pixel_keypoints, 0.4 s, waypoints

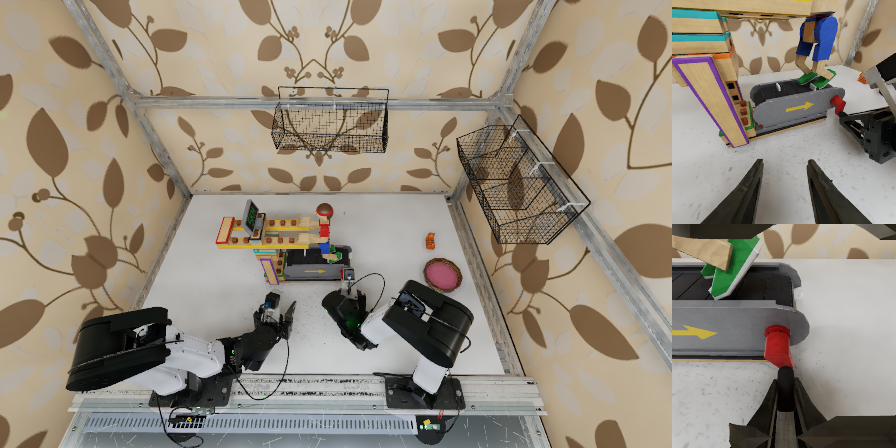R 35 210 899, -3 -35 94, 100 -1 2, 16. L -146 228 806, 31 -54 78, 94 26 -20, 48. Camera 867, 0 -63 -78

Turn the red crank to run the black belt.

R501630494496594493502594493 L429669500460621501441612499
